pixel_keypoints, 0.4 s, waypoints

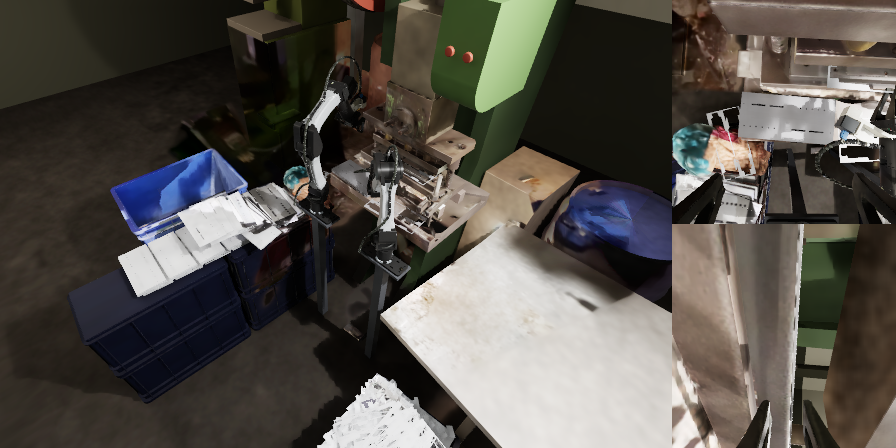R 304 -246 1695, 76 -38 54, 8 -76 -64, 24. L 78 -436 1627, 34 38 86, 71 49 -50, 93. Camera 1170, 0 -70 -71

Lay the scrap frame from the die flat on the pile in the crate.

R547433500565424495566419504 L509329500
